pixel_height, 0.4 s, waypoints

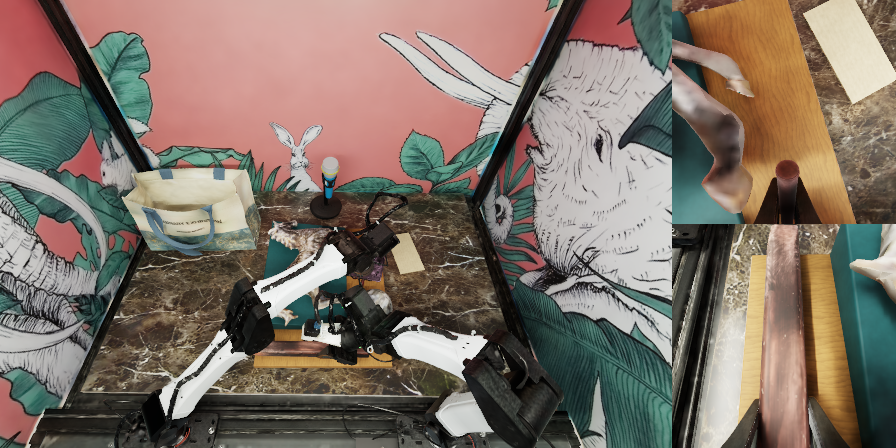R -30 830 291, -70 71 0, 1 1 100, 31. L 88 803 502, 16 89 43, 96 -4 -28, 9. Camera 900, 0 77 64, 100 -1 0

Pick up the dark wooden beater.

R322349068500500499514 L365272088493500499491
